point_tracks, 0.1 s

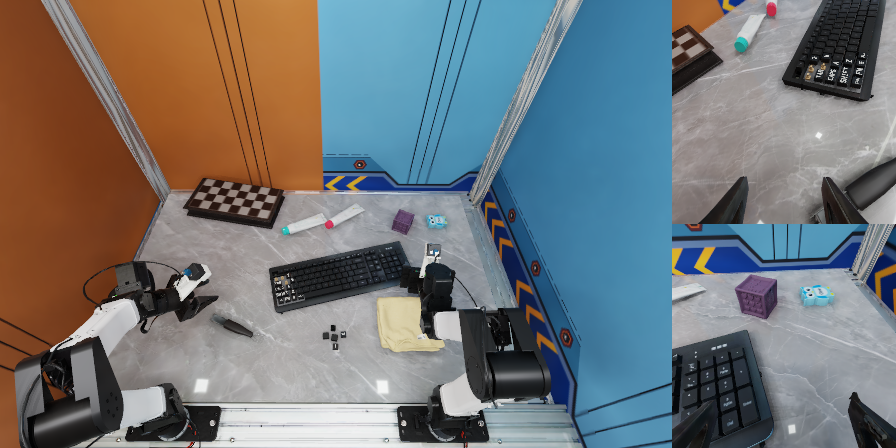R 252 125 942, 12 -41 91, 99 9 -9, 96. L -337 176 867, 60 -5 80, 58 71 -39, 54. Camera 885, 0 -64 -77
0: (429.4, 292.1, 0.833)
1: (403.2, 265.1, 0.947)
2: (443.9, 269.3, 0.937)
10: (162.7, 301.1, 0.772)
11: (215.1, 301.6, 0.853)
12: (203.3, 279.5, 0.882)

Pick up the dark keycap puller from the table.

10: (166.9, 300.8, 0.771)
11: (218.3, 312.4, 0.835)
12: (213.9, 287.2, 0.873)
